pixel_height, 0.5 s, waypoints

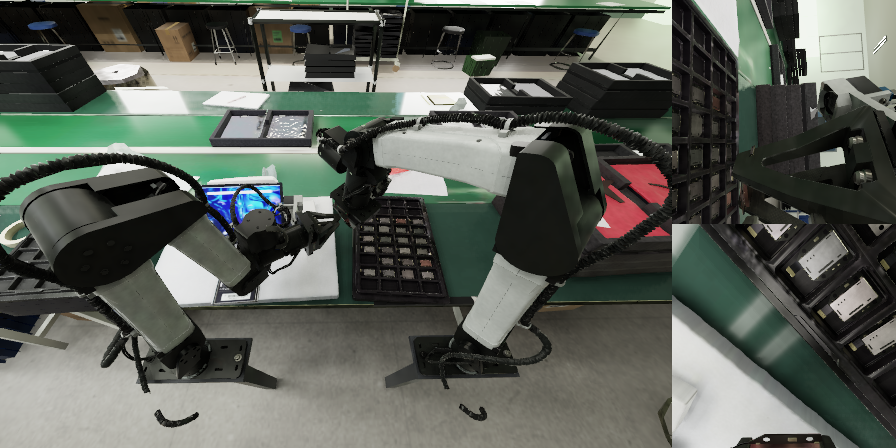R 44 451 364, -5 99 13, 70 13 -70, 28. L 3 433 347, 85 6 52, 9 -100 -4, 22. Camera 558, 1 79 62, 100 -1 0

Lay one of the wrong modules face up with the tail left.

R370248063530421480496 L332216133504493498501
